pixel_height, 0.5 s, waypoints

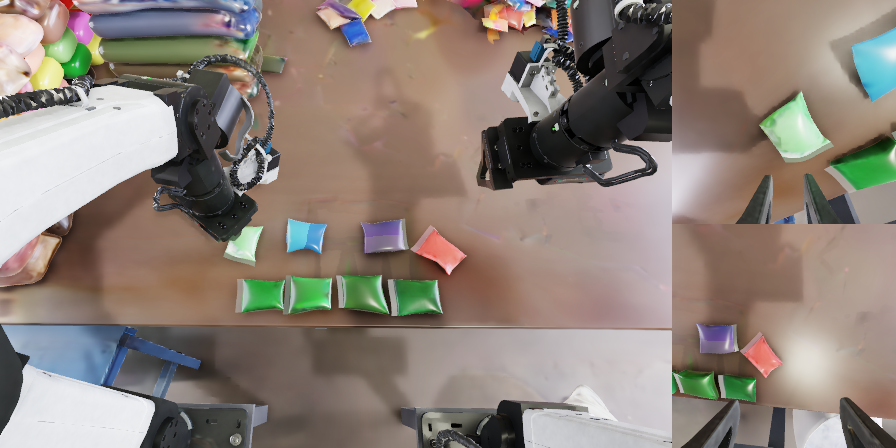R 219 381 245, -4 98 21, 99 2 11, 71. L -159 501 225, -1 100 -3, 79 -1 -62, 23. Camera 565, 0 91 42, 100 0 0

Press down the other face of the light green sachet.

R512175184500500500501 L238239032501499499488
